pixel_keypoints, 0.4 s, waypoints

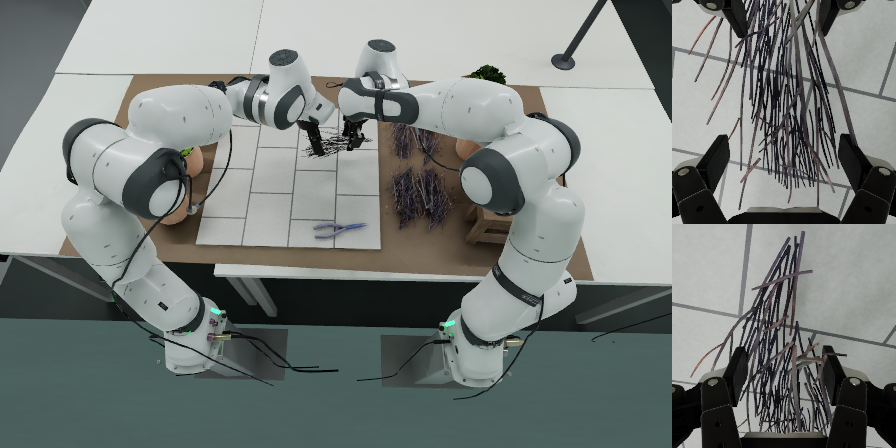R 38 -263 1179, -20 48 85, 20 87 -44, 58. L -52 -250 1162, 20 40 89, 19 88 -44, 87. Camera 1036, 0 -45 -89

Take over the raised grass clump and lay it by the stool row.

R560319518545358506550369523 L432319417450386421446340428
